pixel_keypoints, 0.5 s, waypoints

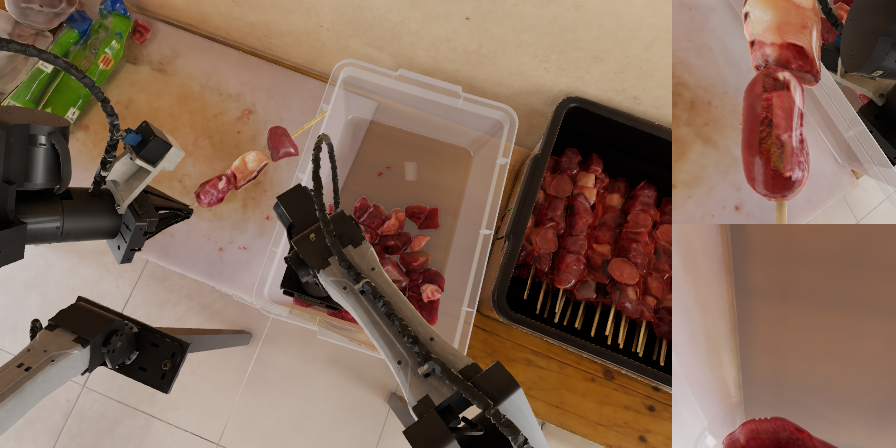R -44 116 706, -22 42 88, 94 33 8, 43. L -195 -15 544, 62 -4 78, 60 67 -44, 3. Camera 742, 0 -24 -97

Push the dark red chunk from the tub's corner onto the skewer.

R497551437463581447498599447 L244486499350489501344475497
